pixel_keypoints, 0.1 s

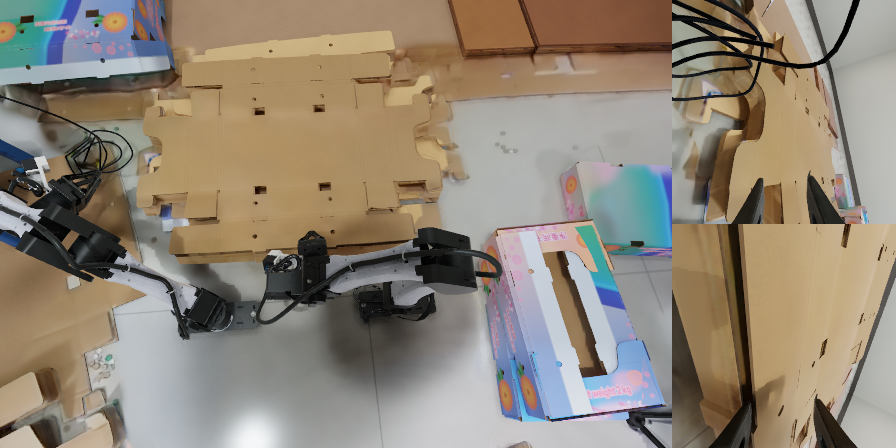R -57 45 935, -8 -51 86, -6 -86 -51, 43. L -576 -110 905, 47 -67 58, 49 -34 -80, 28. Camera 1017, 3 -36 -93

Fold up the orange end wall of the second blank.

R478575495477548496475519504 L216480500261424497261439503
